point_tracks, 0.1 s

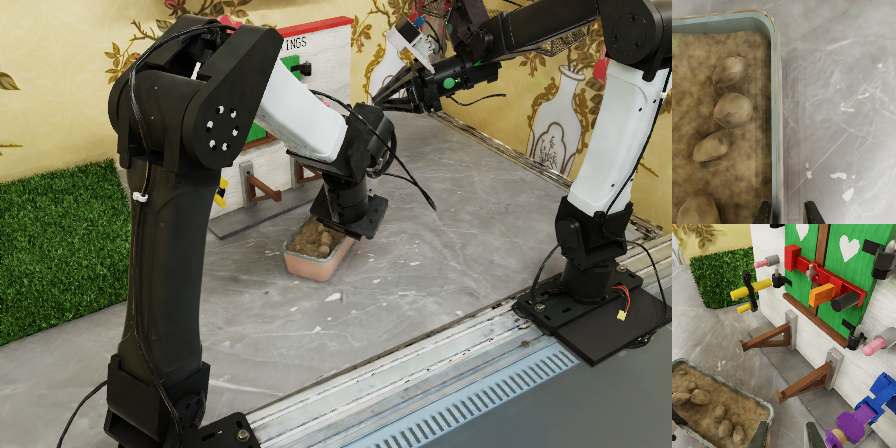R 77 -207 900, -94 33 14, -7 -56 83, 19. L 26 9 861, 9 41 91, 90 36 -25, 18. Camera 545, 0 -83 -56
0: (450.0, 75.6, 0.883)
1: (383.1, 105.9, 0.884)
2: (379.8, 97.3, 0.916)
10: (347.3, 196.1, 0.752)
11: (363.0, 234.1, 0.857)
12: (341.6, 225.6, 0.866)

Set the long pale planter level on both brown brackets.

0: (449.9, 75.6, 0.884)
1: (383.0, 105.9, 0.884)
2: (379.8, 97.4, 0.916)
10: (345.2, 194.1, 0.756)
11: (361.3, 230.5, 0.862)
12: (340.5, 222.6, 0.870)
